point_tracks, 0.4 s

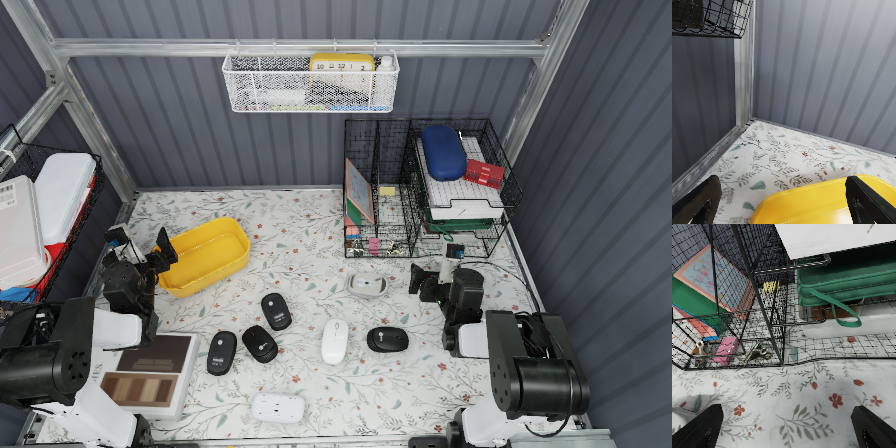R 234 110 937, -11 -46 88, 98 7 16, 89. L -447 35 892, -28 -71 64, 95 -30 8, 89. Camera 886, 1 -63 -77
0: (450.8, 300.6, 0.832)
1: (411.0, 268.0, 0.929)
2: (453.5, 270.5, 0.946)
10: (140.6, 281.1, 0.815)
11: (166.3, 232.0, 0.897)
12: (119.5, 246.3, 0.888)

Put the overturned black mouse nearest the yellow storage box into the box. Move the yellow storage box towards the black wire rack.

0: (426.5, 299.4, 0.811)
1: (386.5, 272.5, 0.913)
2: (430.4, 272.4, 0.930)
10: (141.1, 279.4, 0.801)
11: (172.5, 244.0, 0.902)
12: (144.0, 244.6, 0.897)
